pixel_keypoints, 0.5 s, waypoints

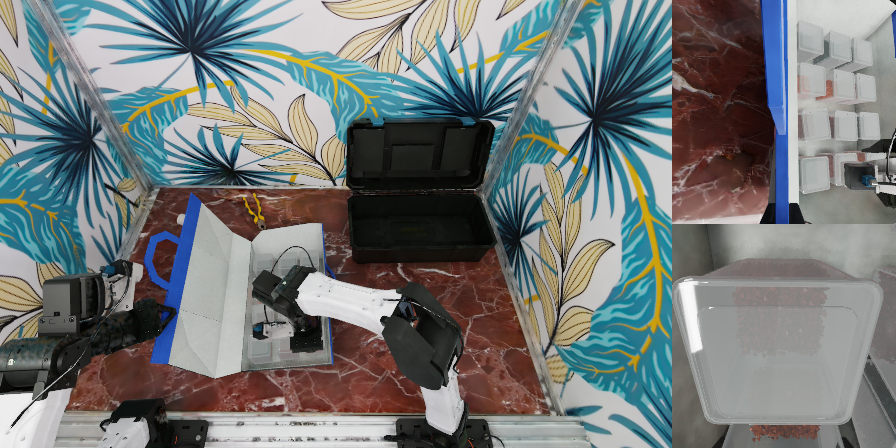R -60 268 822, 7 61 79, -8 -79 61, 50. L -321 171 676, 33 -1 94, 89 -34 -32, 5. Camera 884, 1 -62 -78

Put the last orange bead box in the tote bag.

R470642512479698504477649513 L276661500338630502331634499
